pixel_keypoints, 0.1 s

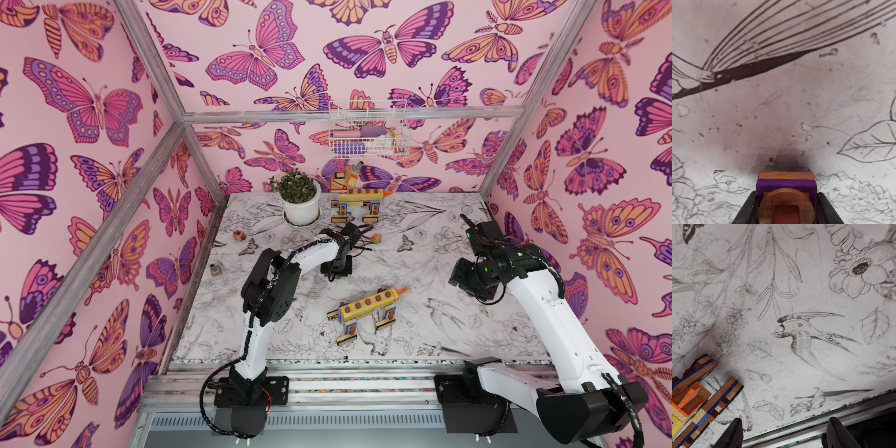R 334 164 756, -3 40 92, 87 47 -17, 48. L 1 172 989, -1 48 88, 100 2 0, 30. Camera 908, -2 -62 -79

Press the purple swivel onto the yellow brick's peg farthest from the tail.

R646576500611581501636602499 L498550418503572424497571427
